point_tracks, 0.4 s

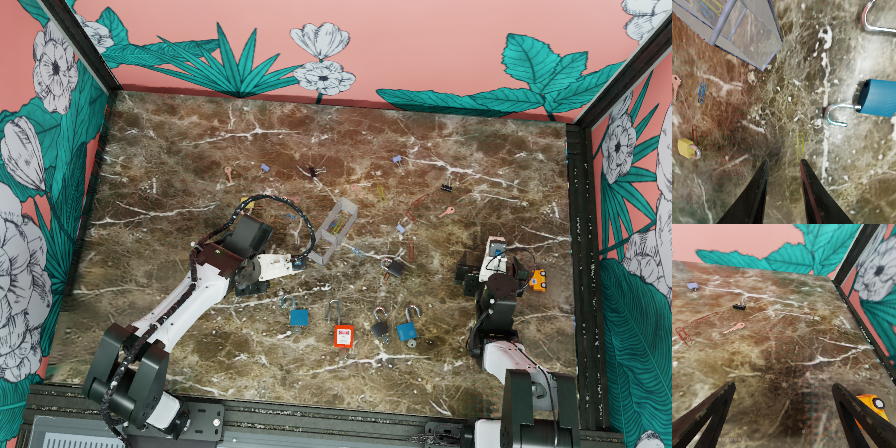R 328 74 1199, 19 -64 75, 98 12 -14, 97. L -158 103 1191, 17 14 97, 13 98 -16, 32. Camera 1226, 0 -30 -95
0: (490.4, 300.3, 1.109)
1: (461.7, 255.3, 1.207)
2: (517.4, 262.3, 1.190)
10: (242.7, 269.0, 1.074)
11: (263.1, 284.4, 1.187)
12: (260.4, 260.3, 1.196)

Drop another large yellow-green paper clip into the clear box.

0: (490.5, 300.2, 1.109)
1: (461.8, 255.2, 1.207)
2: (517.5, 262.2, 1.190)
10: (242.3, 270.8, 1.086)
11: (262.4, 289.0, 1.196)
12: (260.0, 265.3, 1.207)
